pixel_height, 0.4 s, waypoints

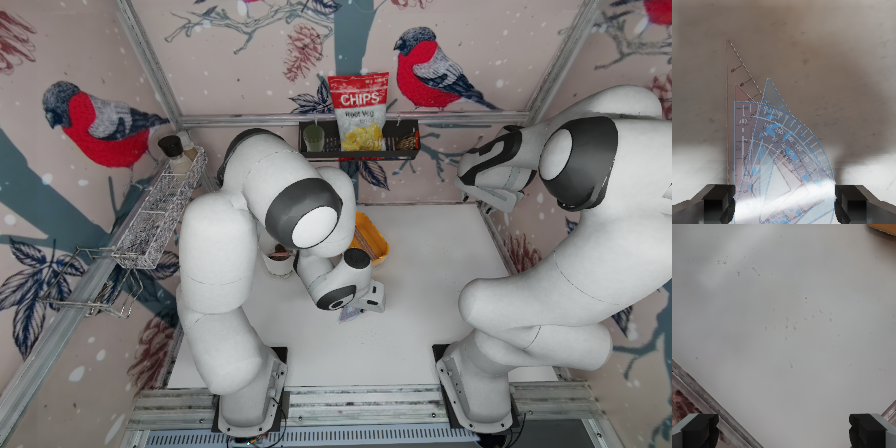R 476 684 675, -1 100 0, -71 -1 71, 73. L 46 871 393, -1 100 -1, 97 0 -23, 55. Camera 894, -1 76 65, 100 1 0

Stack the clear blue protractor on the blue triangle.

R477204210500500500501 L353307023501500500512
